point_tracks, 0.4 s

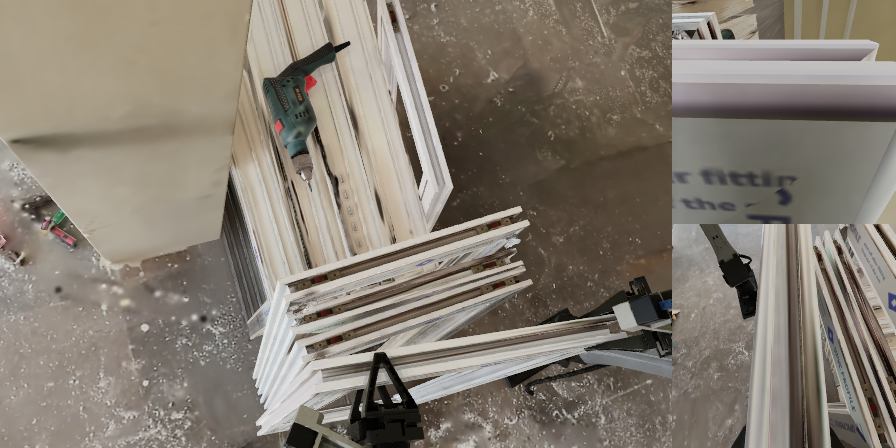R 344 148 719, -86 34 39, -19 -91 38, 35. L 48 175 644, -9 -89 45, 19 -46 -87, 51. Camera 1611, 24 -26 -94
0: (687.5, 308.8, 0.673)
1: (596.6, 353.5, 0.709)
2: (581.6, 313.4, 0.730)
10: (388.6, 476.7, 0.591)
11: (383.2, 361.3, 0.614)
12: (368.2, 374.1, 0.675)

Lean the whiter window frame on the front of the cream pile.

0: (636.4, 290.3, 0.727)
1: (560.6, 338.6, 0.750)
2: (552.5, 326.0, 0.759)
10: (389.4, 463.8, 0.631)
11: (362.9, 362.4, 0.655)
12: (356.2, 365.8, 0.681)
